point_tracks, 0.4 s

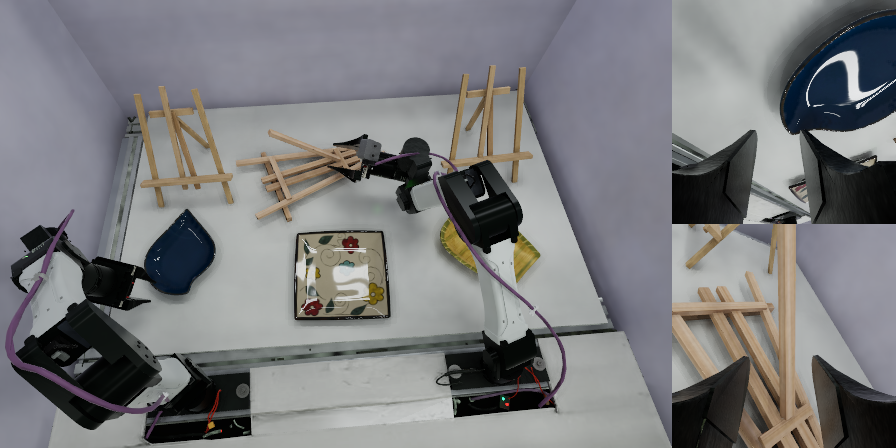R -1 -164 965, -97 -23 1, 23 -97 -3, 50. L -405 142 847, 7 26 96, 25 -94 24, 36. Camera 884, -1 -47 -88
0: (383.9, 167.2, 0.963)
1: (332.1, 170.0, 0.966)
2: (338.7, 141.8, 0.963)
10: (110.1, 284.7, 0.731)
11: (149.5, 278.2, 0.853)
12: (140.1, 304.1, 0.840)

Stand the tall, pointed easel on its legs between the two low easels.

0: (382.2, 166.0, 0.962)
1: (330.3, 168.8, 0.963)
2: (337.0, 140.3, 0.960)
10: (109.9, 283.2, 0.727)
11: (151.4, 274.9, 0.849)
12: (142.0, 300.6, 0.838)
